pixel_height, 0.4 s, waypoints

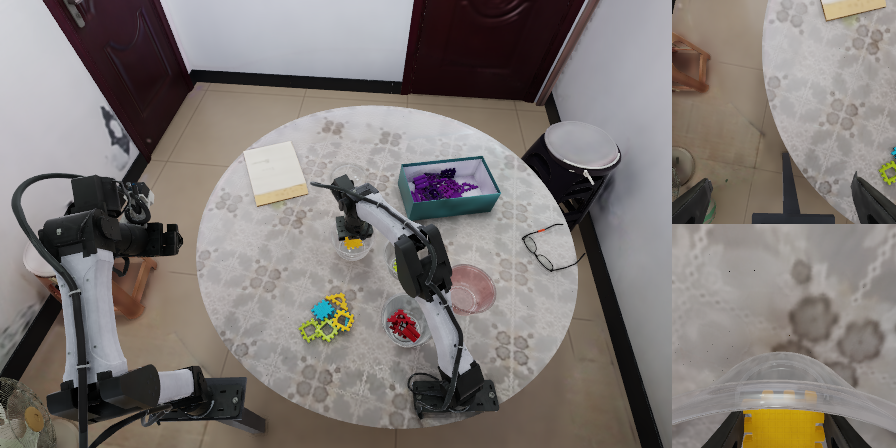R 36 937 584, -3 98 18, 99 1 14, 50. L -397 661 401, 1 88 47, 100 -3 4, 92. Camera 980, -1 83 56, 100 2 0

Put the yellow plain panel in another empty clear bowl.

R352238039498499500487 L157243319500500500500
